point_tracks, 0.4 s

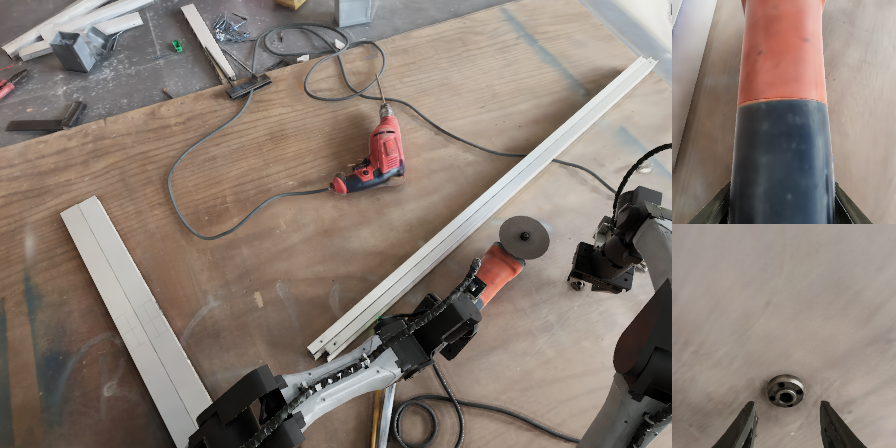R 500 117 888, 3 48 88, 91 36 -23, 44. L 221 177 840, 51 -6 86, 69 62 -37, 62. Camera 865, -2 -49 -87
0: (614.5, 257.6, 0.783)
1: (567.1, 276.0, 0.896)
2: (599.7, 288.2, 0.881)
10: (431.6, 333.7, 0.737)
11: (469.0, 331.6, 0.825)
12: (435.2, 301.7, 0.855)

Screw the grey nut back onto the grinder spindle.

0: (610.8, 259.3, 0.794)
1: (564.5, 278.1, 0.905)
2: (596.7, 290.1, 0.891)
10: (431.6, 333.6, 0.737)
11: (467.6, 330.3, 0.826)
12: (436.4, 302.8, 0.854)
